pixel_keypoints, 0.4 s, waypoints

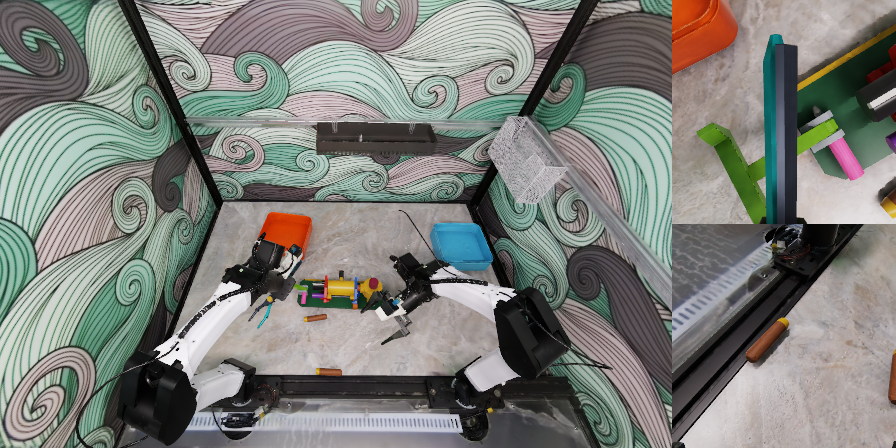R 106 280 755, -78 62 7, -52 -71 47, 94. L -154 175 834, 17 20 96, 83 50 -25, 12. Camera 887, 1 -65 -76

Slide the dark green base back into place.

R610594569582648592566593614 L434585500453588502448583498
